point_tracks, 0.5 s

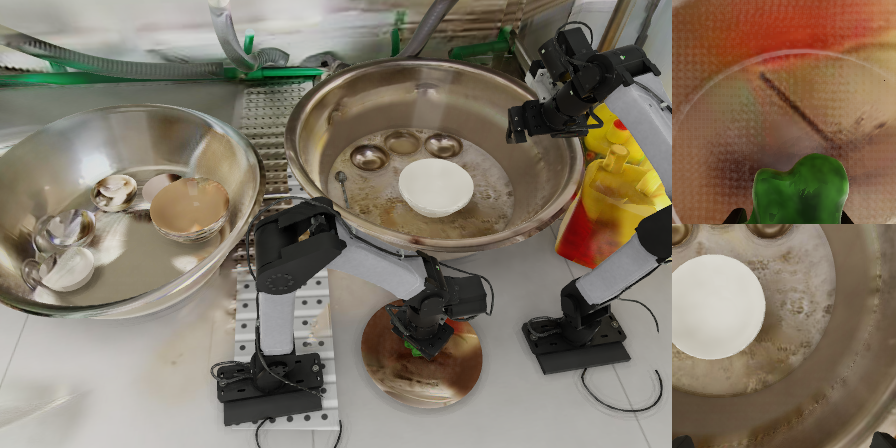R 385 -175 992, -8 22 97, 99 -11 11, 92. L 165 235 1002, 9 56 82, 73 53 -44, 43. Camera 944, 0 -66 -75
0: (564.9, 107.2, 0.876)
1: (505.7, 137.1, 0.986)
2: (559.9, 131.7, 0.998)
10: (423.1, 318.3, 0.903)
11: (432.8, 353.5, 0.988)
12: (407.1, 333.2, 1.015)

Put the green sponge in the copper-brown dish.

10: (424.2, 323.5, 0.909)
11: (439.9, 363.4, 0.986)
12: (404.4, 333.7, 1.028)
